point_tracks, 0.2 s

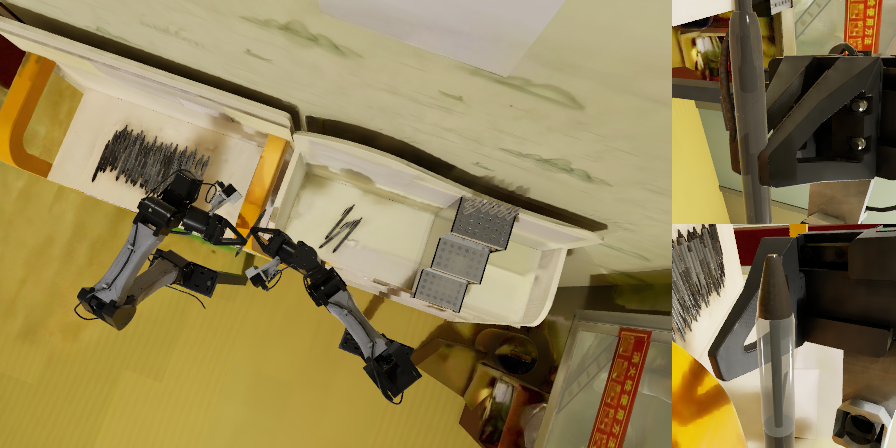R -201 20 1245, -84 -49 24, -12 -26 -96, 10. L -239 37 1230, 85 41 32, 32 8 -95, 74. Camera 1508, 0 -14 -99
0: (294.9, 256.2, 1.217)
1: (257.5, 233.3, 1.259)
2: (254.3, 230.4, 1.231)
10: (194.2, 218.8, 1.191)
11: (242.3, 241.2, 1.185)
12: (237.3, 237.0, 1.274)

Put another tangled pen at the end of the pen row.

0: (293.7, 255.6, 1.199)
1: (254.7, 229.1, 1.226)
2: (252.8, 227.6, 1.203)
10: (194.1, 220.6, 1.183)
11: (241.1, 243.7, 1.173)
12: (238.2, 241.6, 1.254)
